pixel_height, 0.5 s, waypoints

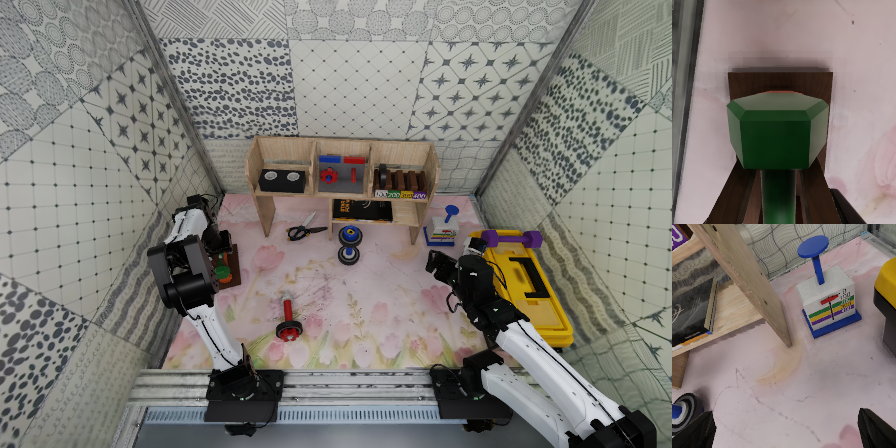R 331 691 418, 2 48 88, 90 37 -23, 91. L -387 805 509, -4 99 15, 96 0 30, 56. Camera 881, 1 78 62, 100 -1 0

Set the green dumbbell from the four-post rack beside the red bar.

L221253074501500500499
